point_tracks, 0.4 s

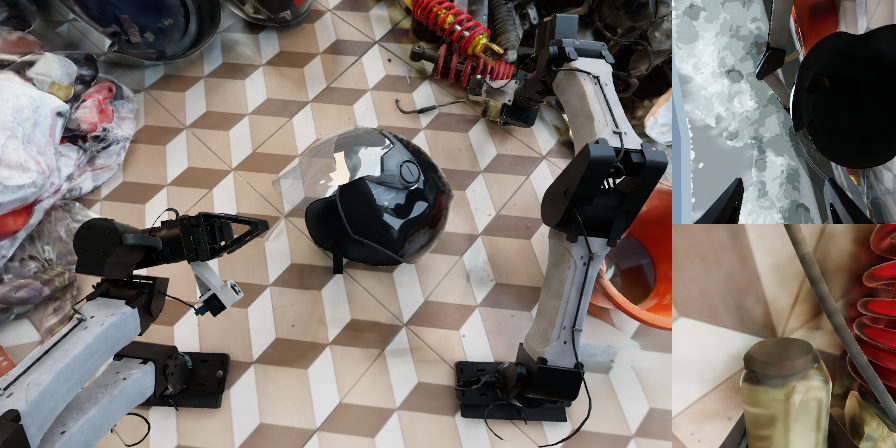R 388 -252 812, 3 4 100, 34 -94 2, 43. L -117 4 524, 98 -20 1, -1 -1 100, 60. Camera 731, -2 -32 -95
0: (534.2, 91.6, 0.692)
1: (502.1, 126.1, 0.811)
2: (511.2, 100.3, 0.813)
10: (175.9, 242.8, 0.523)
11: (261.8, 226.3, 0.564)
12: (250.1, 227.0, 0.484)

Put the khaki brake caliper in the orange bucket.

0: (551.9, 76.7, 0.623)
1: (517.9, 105.0, 0.744)
2: (521.4, 95.7, 0.743)
10: (176.0, 242.8, 0.523)
11: (261.9, 226.4, 0.564)
12: (250.2, 227.0, 0.484)
